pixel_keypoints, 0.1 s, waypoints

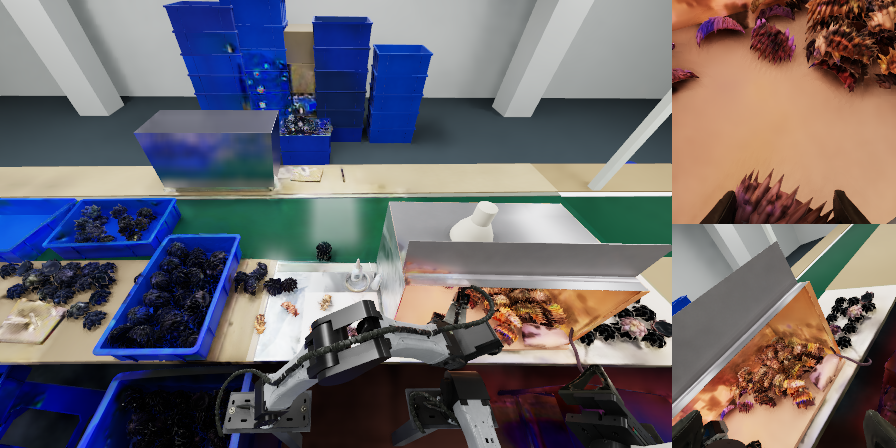R 406 254 369, 67 -38 64, 60 79 -15, 93. L 320 280 742, 33 -4 94, 90 30 -31, 58. Camera 805, 1 -71 -71

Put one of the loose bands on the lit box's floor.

R785877502753712501813818500 L623667533626648537606637525
